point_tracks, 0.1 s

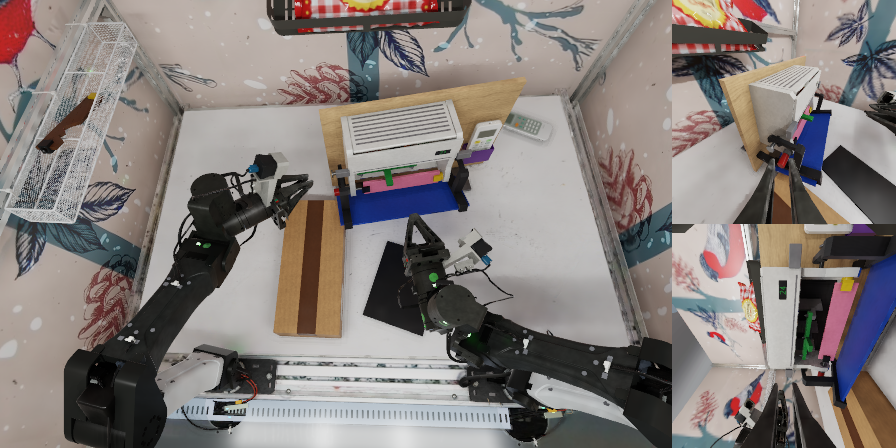R 143 -5 669, -17 -92 36, 8 35 93, 14. L -59 -81 706, 82 -47 32, 57 73 -39, 14. Camera 853, -8 -39 -92
0: (431.5, 285.3, 0.625)
1: (415.4, 217.9, 0.653)
2: (413.1, 224.6, 0.684)
10: (249.6, 210.7, 0.667)
11: (310.0, 188.3, 0.699)
12: (300.6, 176.3, 0.712)

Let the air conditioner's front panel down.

0: (430.7, 285.5, 0.626)
1: (416.7, 213.8, 0.635)
2: (411.7, 228.5, 0.704)
10: (247.9, 208.3, 0.667)
11: (313.1, 190.1, 0.694)
12: (290.4, 164.6, 0.721)
